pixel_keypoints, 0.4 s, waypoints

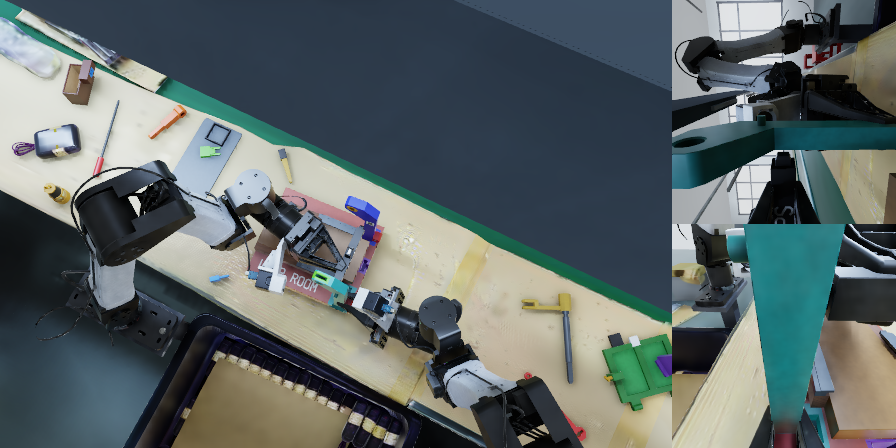R 18 136 988, -88 -31 35, 41 -88 25, 16. L 4 69 929, 78 60 -18, 1 28 96, 16. Camera 1053, 0 -27 -96

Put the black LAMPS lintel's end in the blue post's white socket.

R572652500508622502512606498 L455499498510564489511560506
